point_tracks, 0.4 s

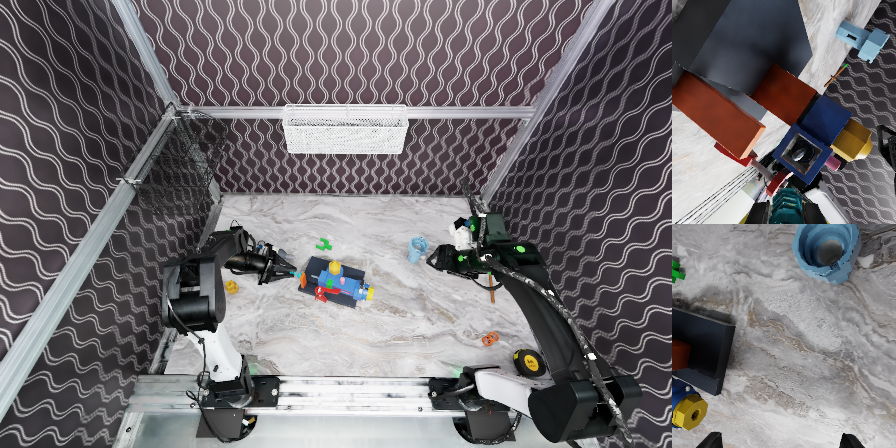R 282 109 764, -32 19 93, 92 29 25, 55. L -138 146 858, 89 28 37, 40 -86 -31, 16. Camera 890, 0 -62 -79
0: (473.1, 260.7, 0.653)
1: (427.7, 260.3, 0.755)
2: (450.5, 267.2, 0.774)
10: (251.9, 262.7, 0.813)
11: (293.0, 266.7, 0.852)
12: (288.9, 276.2, 0.863)

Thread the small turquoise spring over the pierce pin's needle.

0: (473.1, 260.6, 0.653)
1: (427.5, 260.2, 0.755)
2: (450.7, 267.2, 0.774)
10: (257.0, 265.6, 0.830)
11: (297.2, 267.0, 0.867)
12: (295.9, 273.1, 0.870)
